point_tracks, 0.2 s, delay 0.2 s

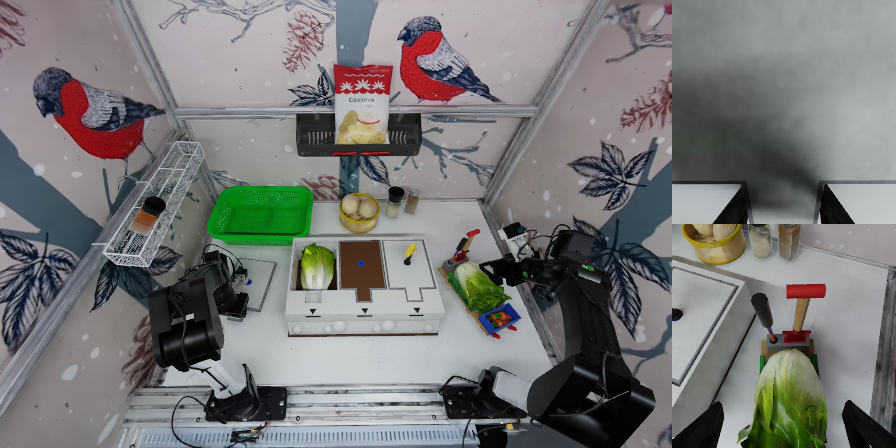R 446 107 777, -25 -5 97, 94 -26 23, 85. L -317 282 888, 0 65 76, 99 12 -11, 45. Camera 878, 0 -65 -76
0: (537.8, 271.5, 0.661)
1: (481.2, 268.1, 0.765)
2: (511.7, 256.9, 0.790)
10: (224.4, 295.9, 0.797)
11: (245.9, 314.6, 0.885)
12: (226.3, 311.5, 0.892)

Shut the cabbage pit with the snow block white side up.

0: (537.8, 271.4, 0.661)
1: (481.3, 268.2, 0.765)
2: (511.6, 256.9, 0.790)
10: (222.4, 293.7, 0.775)
11: (237.9, 313.2, 0.863)
12: (231.7, 312.4, 0.865)
